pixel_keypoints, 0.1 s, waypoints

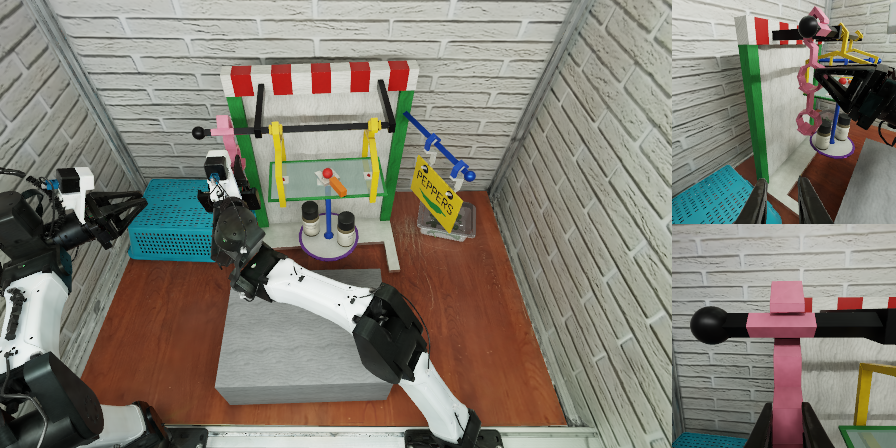R -199 -117 710, -8 -92 39, 100 -7 5, 20. L -379 -44 706, 77 -49 42, 64 60 -48, 20. Camera 903, 1 -62 -78

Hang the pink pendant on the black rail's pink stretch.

R394503499390418500401416499 L235511500305472502298456498
